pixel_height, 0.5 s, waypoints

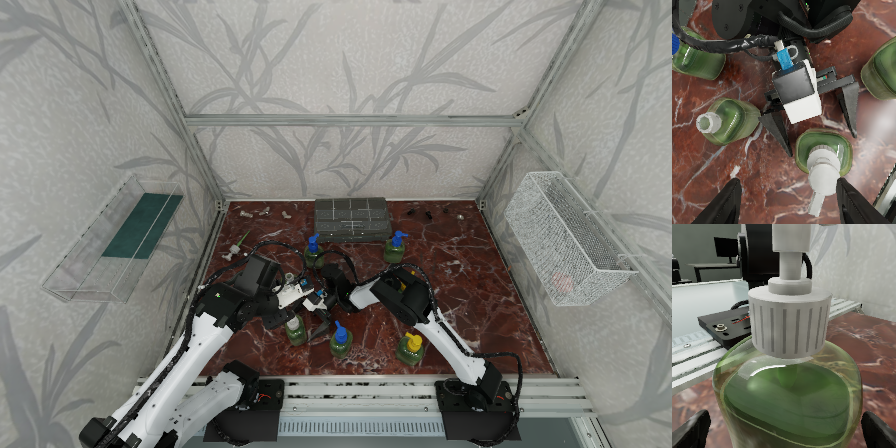R -119 847 289, -71 3 -70, -71 -2 71, 91. L -135 698 300, 32 88 36, 44 20 -88, 58. Camera 886, -1 77 64, 100 1 0

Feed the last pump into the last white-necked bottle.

R301323061506503507501 L282276213511492494493
